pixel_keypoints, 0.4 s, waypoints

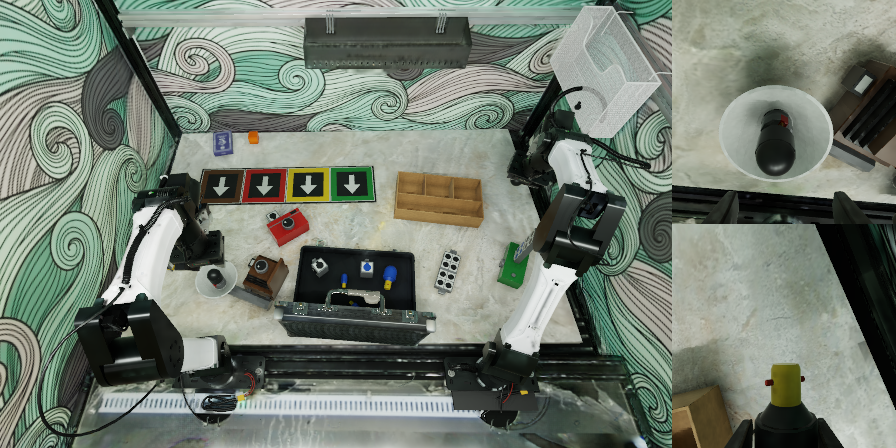R 501 -127 997, 5 16 99, 91 39 -11, 32. L -289 93 828, 2 52 85, 99 -11 5, 53. Camera 888, -2 -52 -85

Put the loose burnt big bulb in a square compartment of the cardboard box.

R670399508630427485640438497 L356522500392557500357563500
